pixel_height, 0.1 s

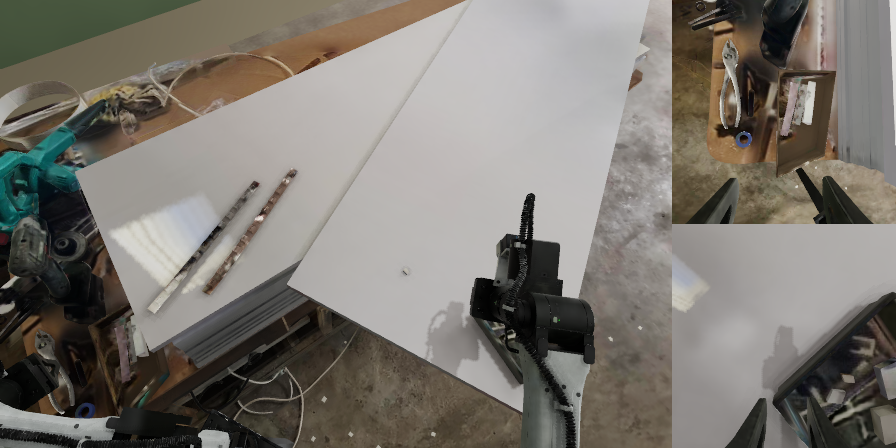R 285 675 235, 10 90 42, 98 -1 -21, 29. L -519 697 99, -20 87 46, 81 -11 57, 59. Camera 970, 0 86 50, 100 0 0

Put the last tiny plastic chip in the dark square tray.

R471290296504472501501 L035377273500500500499
